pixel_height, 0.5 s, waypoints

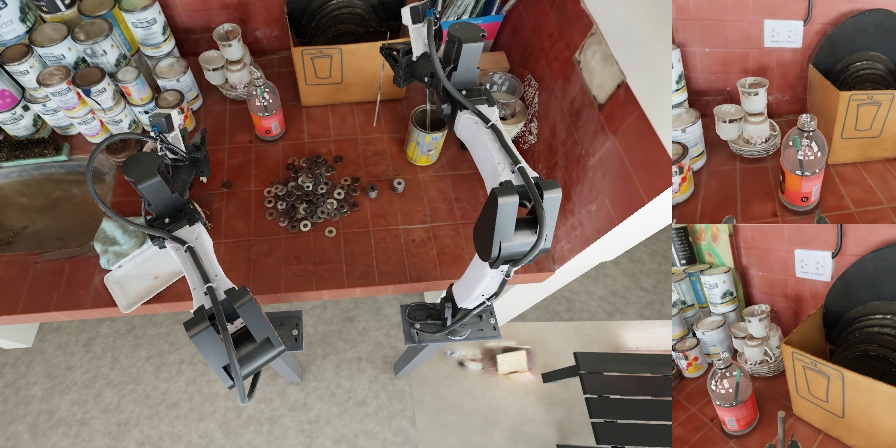R 96 524 696, -68 12 72, 73 8 68, 3. L -301 587 531, 11 5 99, 99 -3 -11, 33. Camera 902, -1 88 47, 100 2 0

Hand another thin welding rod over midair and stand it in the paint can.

R442042365498537493497 L165160244483474502501
